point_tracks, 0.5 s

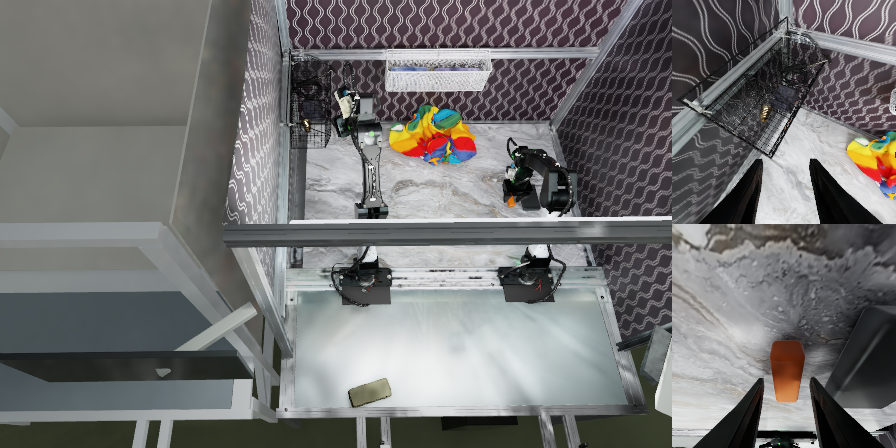R 720 -100 1818, 0 61 79, 100 -1 1, 48. L 17 -350 1484, -43 -33 84, 86 -45 26, 47. Camera 1592, 0 -46 -89
0: (521.2, 179.3, 1.724)
1: (503.3, 199.7, 1.818)
2: (519.7, 199.5, 1.819)
10: (357.9, 124.6, 1.384)
11: (349.4, 115.7, 1.493)
12: (332.4, 123.3, 1.476)

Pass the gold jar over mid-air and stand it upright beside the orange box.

0: (526.6, 170.9, 1.674)
1: (507.9, 192.4, 1.768)
2: (525.0, 192.2, 1.769)
10: (342.4, 114.9, 1.432)
11: (336.6, 110.3, 1.547)
12: (318.8, 108.2, 1.517)
